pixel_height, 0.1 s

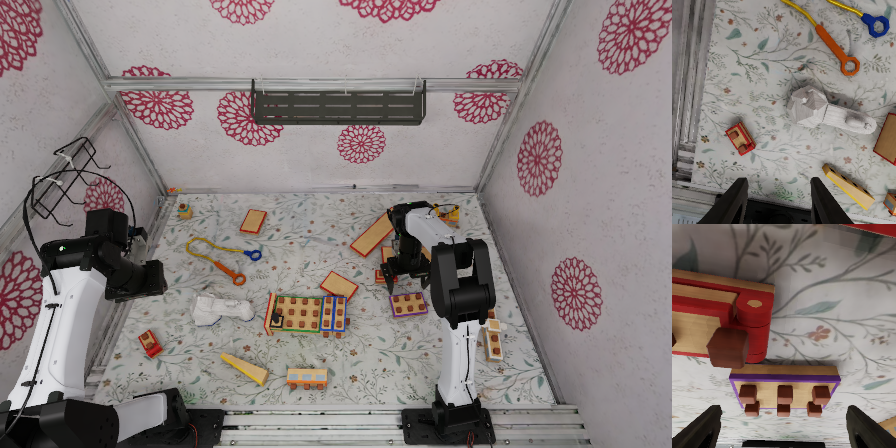R 184 838 460, 4 96 -26, 99 0 17, 91. L -416 666 366, -6 95 29, 98 0 20, 45. Camera 890, -1 77 63, 100 1 0

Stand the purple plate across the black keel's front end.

R408287060501504501501 L153288223500500500501
